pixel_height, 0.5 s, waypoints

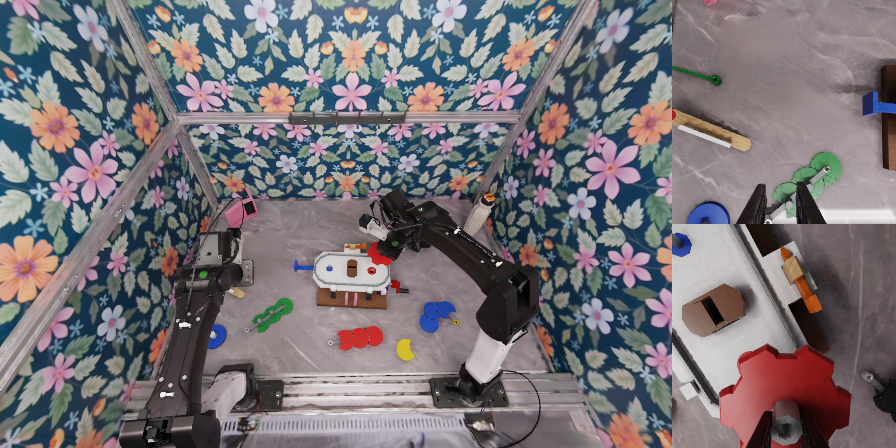R 148 705 478, -22 94 25, 56 -9 83, 18. L -258 670 385, -1 82 57, 100 -1 2, 20. Camera 883, 0 77 64, 100 0 0

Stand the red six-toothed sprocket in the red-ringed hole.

R375260153490482499486 L244271213500500500501
